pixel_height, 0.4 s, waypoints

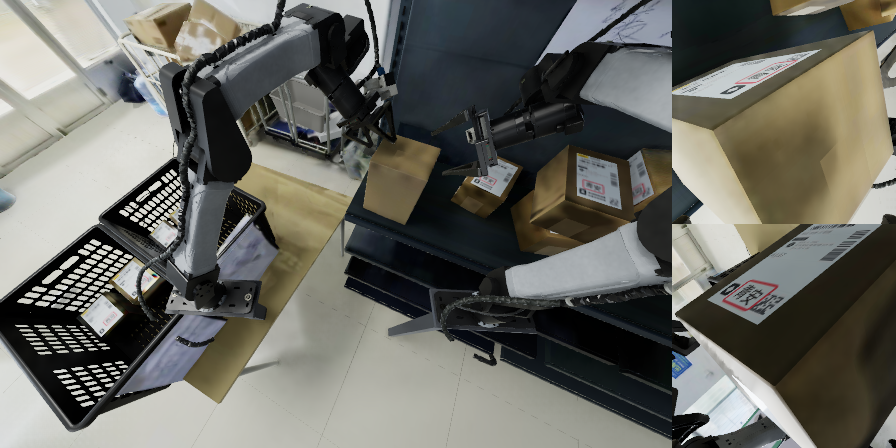R 219 344 361, -78 60 18, 39 68 -62, 87. L 88 347 407, 66 70 -29, 44 -67 -60, 84. Camera 552, -3 88 48, 100 3 0

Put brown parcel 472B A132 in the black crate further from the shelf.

R443153207499499501499 L379139207501500500499
